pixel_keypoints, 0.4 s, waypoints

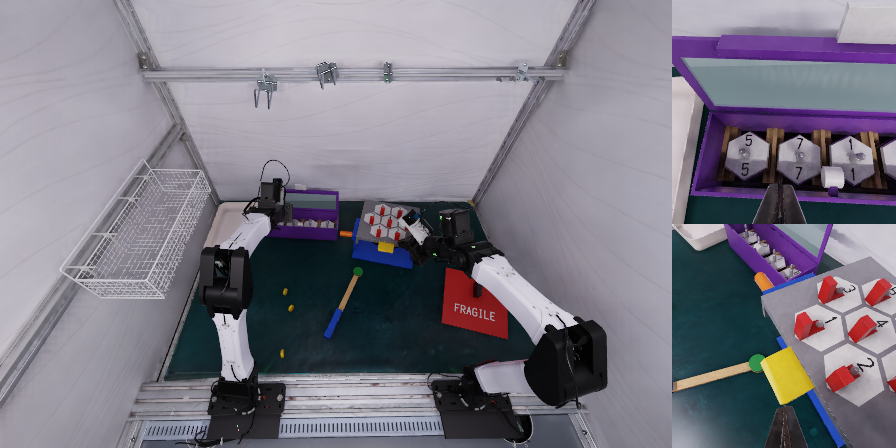R 199 60 822, -61 -2 80, 66 -56 49, 0. L -199 -48 1006, 2 -12 99, 100 3 -2, 0. Camera 887, 0 -66 -75

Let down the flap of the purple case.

R601535500564532503566528497 L435489512449496510440495511
